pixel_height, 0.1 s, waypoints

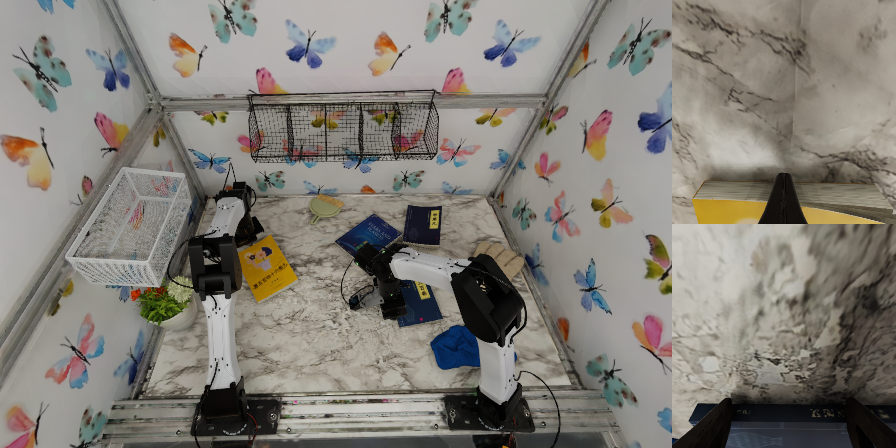R 158 861 407, 16 99 2, -16 0 99, 80. L -299 855 629, -7 99 11, 83 0 56, 0. Camera 878, 0 77 64, 100 0 0

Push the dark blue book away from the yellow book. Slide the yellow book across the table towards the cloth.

R389304018500500501496 L250244022499501499501
